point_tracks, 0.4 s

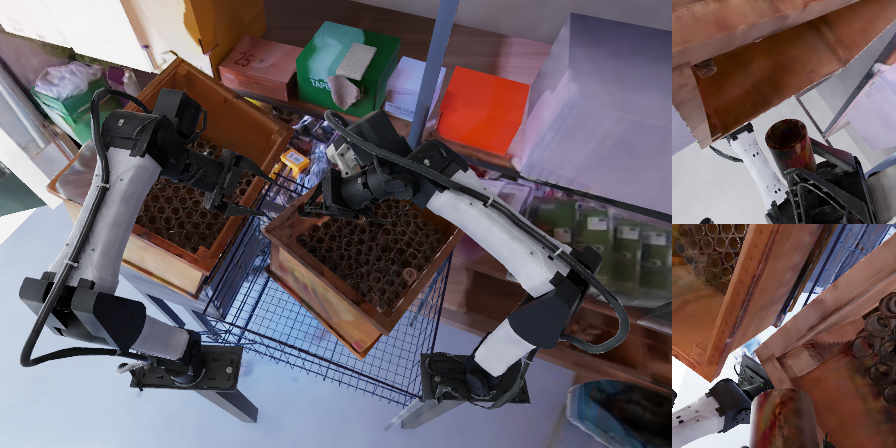R -35 -29 709, -70 25 67, 71 21 67, 29. L -128 -48 687, 80 31 51, 38 -93 -4, 55. Camera 1715, 1 -54 -84
0: (366.4, 187.6, 0.629)
1: (306.5, 204.9, 0.693)
2: (326.5, 211.2, 0.726)
10: (197.1, 171.1, 0.626)
11: (271.8, 176.9, 0.686)
12: (256.0, 216.3, 0.689)

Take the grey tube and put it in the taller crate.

0: (365.6, 190.2, 0.606)
1: (305.0, 202.1, 0.672)
2: (312.7, 205.2, 0.687)
10: (196.8, 169.8, 0.625)
11: (273.3, 172.7, 0.676)
12: (260.6, 214.0, 0.671)
